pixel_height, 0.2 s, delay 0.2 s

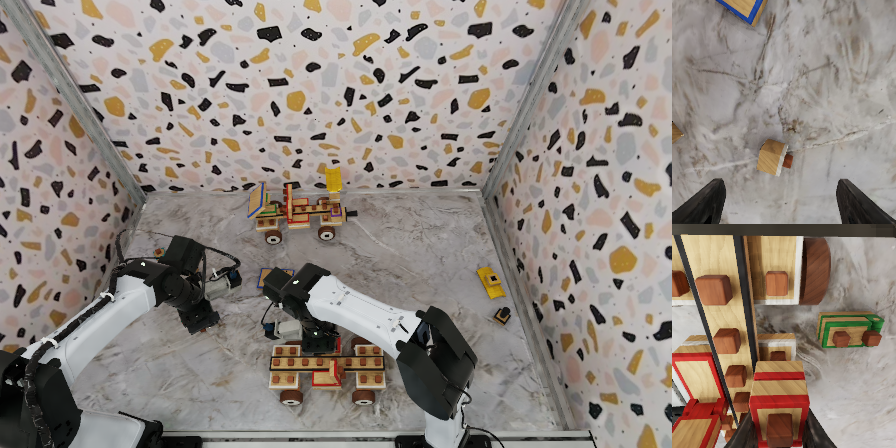R -47 796 317, 11 99 2, 1 -3 100, 31. L -328 795 403, 7 97 24, 48 18 -86, 77. Camera 907, -2 77 63, 100 3 0

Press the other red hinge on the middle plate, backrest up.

R326346094496500495469 L207308112500500500501
